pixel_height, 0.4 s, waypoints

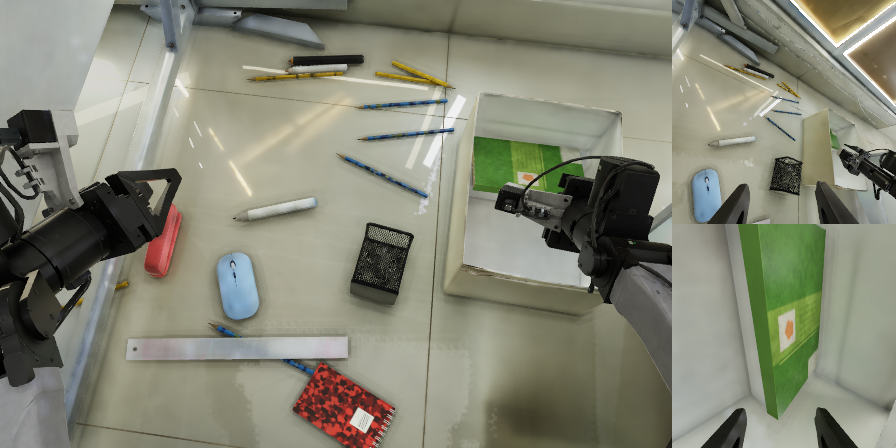R 343 737 335, 11 74 66, 17 -67 72, 50. L -188 500 241, 44 48 76, 78 -63 -5, 49. Camera 845, 0 93 37, 100 0 0

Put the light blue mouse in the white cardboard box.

R508196196490529531501 L154185345500500500501
